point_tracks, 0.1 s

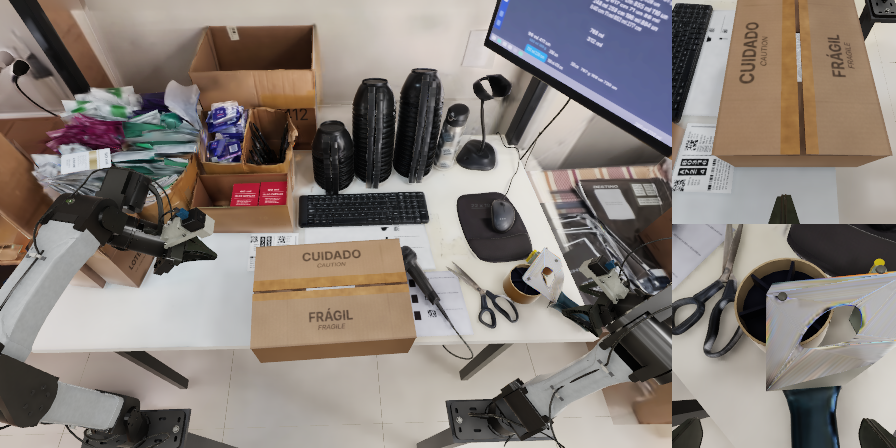R 540 172 860, -51 5 86, 72 -52 46, 89. L -244 62 745, 77 32 56, 7 82 -57, 0. Camera 911, -1 -55 -83
0: (640.7, 308.1, 0.757)
1: (566.0, 315.7, 0.835)
2: (587.1, 286.3, 0.885)
10: (145.9, 237.4, 0.678)
11: (209.8, 260.3, 0.739)
12: (210.9, 251.4, 0.750)

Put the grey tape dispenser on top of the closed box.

0: (645.5, 311.0, 0.762)
1: (569.9, 316.2, 0.839)
2: (590.8, 286.1, 0.888)
10: (145.9, 237.4, 0.678)
11: (209.8, 260.3, 0.739)
12: (211.0, 251.4, 0.751)
